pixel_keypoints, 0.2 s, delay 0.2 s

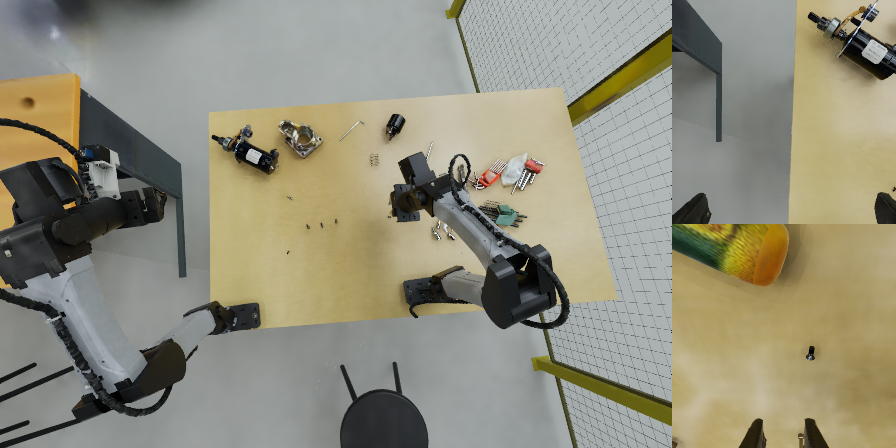R 164 -47 873, -27 11 96, 8 99 -9, 24. L -400 -47 611, -7 -31 95, 99 -13 3, 93. Camera 915, 0 -19 -98

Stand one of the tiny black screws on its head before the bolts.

R579469514555472510556494506 L264490499333460500275471499
